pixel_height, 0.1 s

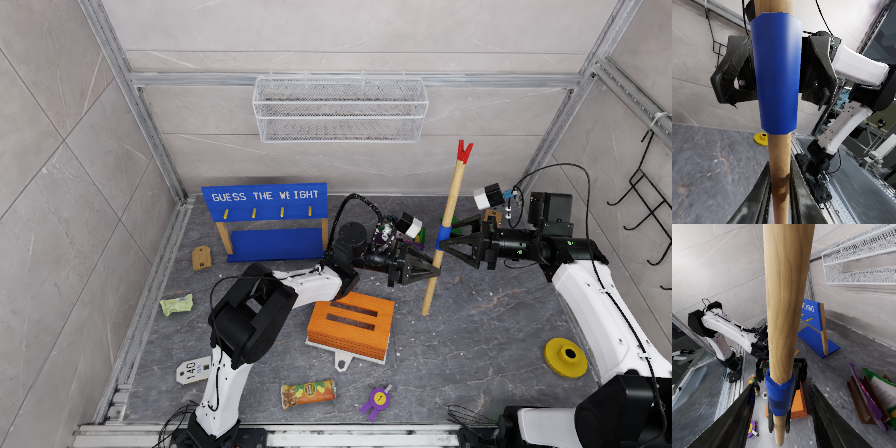R 225 559 433, -96 17 24, 29 34 90, 52. L 210 631 407, 96 -10 -28, -29 -35 -89, 16. Camera 891, 1 77 64, 100 -1 0

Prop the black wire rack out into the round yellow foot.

R447239330499500500501 L434269259500500500484
